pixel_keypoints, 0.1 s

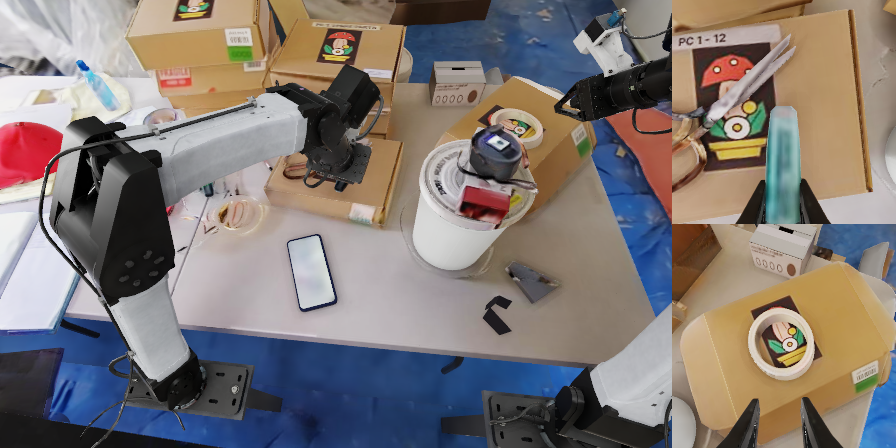R 422 -216 592, -18 -12 98, 94 -30 14, 32. L 22 -104 647, 21 12 97, 93 30 -23, 24. Camera 621, -5 -52 -85

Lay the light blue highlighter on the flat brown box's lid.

R803293500718328499744316501 L530368528544400528526395523
